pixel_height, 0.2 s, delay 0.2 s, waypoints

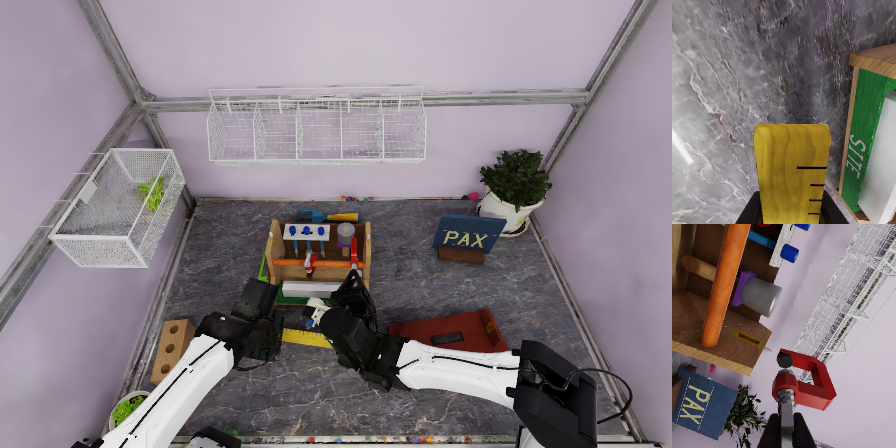R 30 658 390, 5 14 99, -39 -91 15, 5. L -148 769 306, 16 92 36, 14 -38 91, 27. Camera 872, -1 77 64, 100 2 0

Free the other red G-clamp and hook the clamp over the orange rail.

R336270194507503501495 L259350068481496504486
